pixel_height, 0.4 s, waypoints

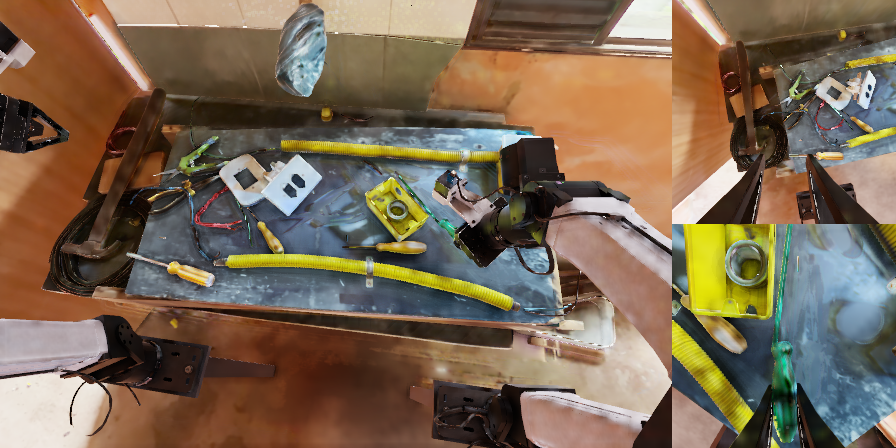R 193 585 223, -20 96 22, 77 1 64, 24. L -443 377 324, 15 89 42, 95 -1 -31, 45. Camera 638, -6 91 40, 100 6 0

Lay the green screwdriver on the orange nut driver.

R411232092503485503489 L046132260500501501501
